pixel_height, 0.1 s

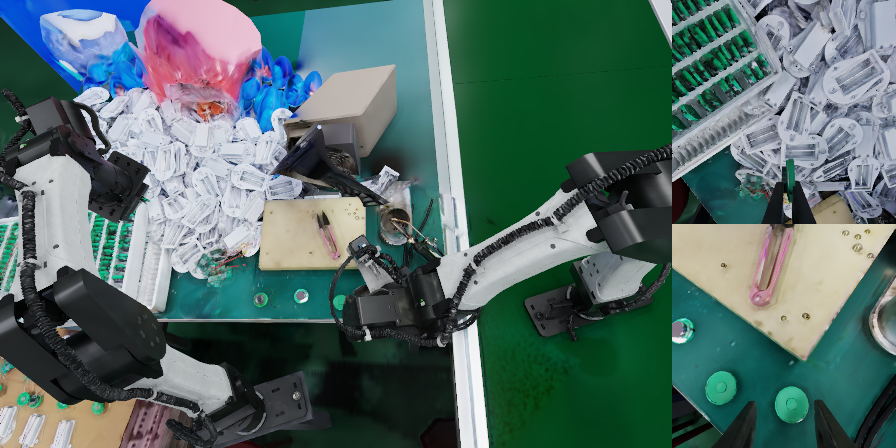R -47 715 239, -40 75 53, 83 6 55, 41. L -448 565 376, -20 92 33, 50 -20 85, 6. Camera 755, -14 88 46, 99 15 0

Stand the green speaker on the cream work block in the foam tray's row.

R371285040500500499501 L117207159482444499495
